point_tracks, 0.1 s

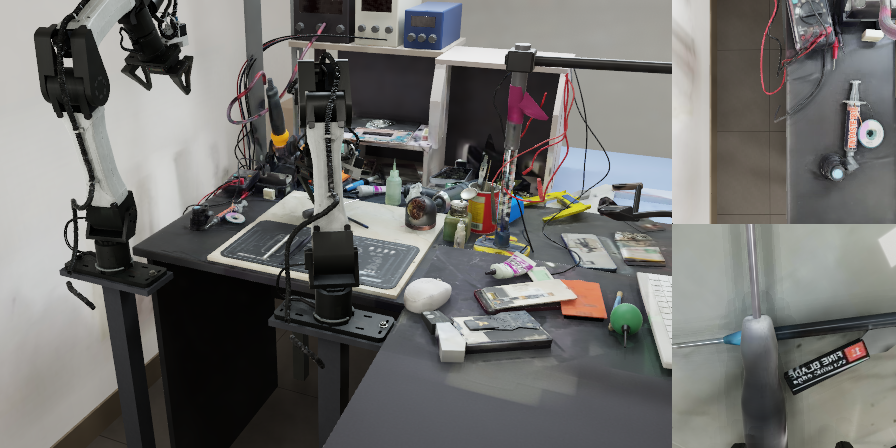R -35 -51 1515, 4 93 36, 55 28 -79, 36. L -360 -293 1433, 17 63 75, 92 16 -35, 94. Camera 619, 0 -91 -41
0: (317.8, 149.7, 1.471)
1: (314.0, 198.3, 1.537)
2: (327.2, 204.6, 1.492)
10: (145.6, 39.4, 1.342)
11: (189.9, 89.2, 1.413)
12: (145.2, 84.2, 1.453)

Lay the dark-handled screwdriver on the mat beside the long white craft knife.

0: (315.2, 153.8, 1.474)
1: (310.2, 200.4, 1.545)
2: (323.4, 208.3, 1.501)
10: (145.6, 39.3, 1.342)
11: (189.9, 89.2, 1.413)
12: (145.3, 84.2, 1.452)
